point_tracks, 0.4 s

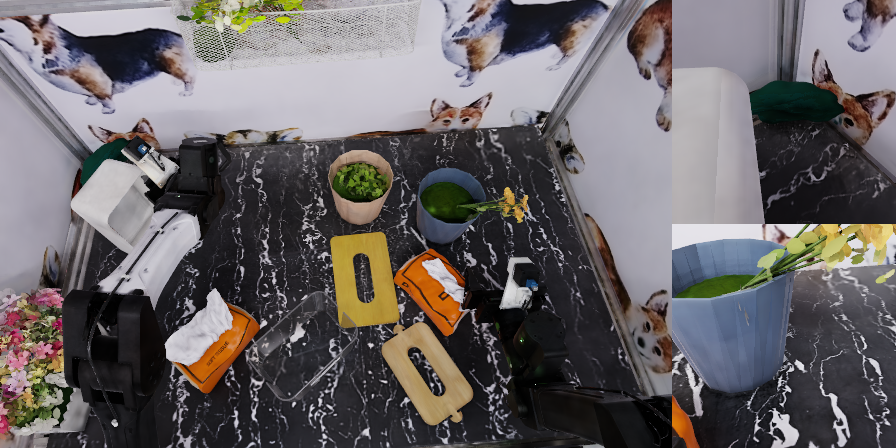R 301 92 794, -4 -74 67, 100 -2 4, 93. L -368 -94 829, -80 -27 54, 50 -78 36, 18. Camera 843, -2 -47 -88
0: (515.2, 330.2, 0.713)
1: (465.0, 273.5, 0.791)
2: (523.5, 271.8, 0.796)
10: (187.5, 189.8, 0.764)
11: (157.0, 169.3, 0.836)
12: (144.2, 183.6, 0.822)

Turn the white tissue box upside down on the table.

0: (515.2, 330.1, 0.713)
1: (465.0, 273.5, 0.791)
2: (523.5, 271.8, 0.796)
10: (172.0, 184.5, 0.734)
11: (157.1, 181.9, 0.833)
12: (144.0, 196.7, 0.817)
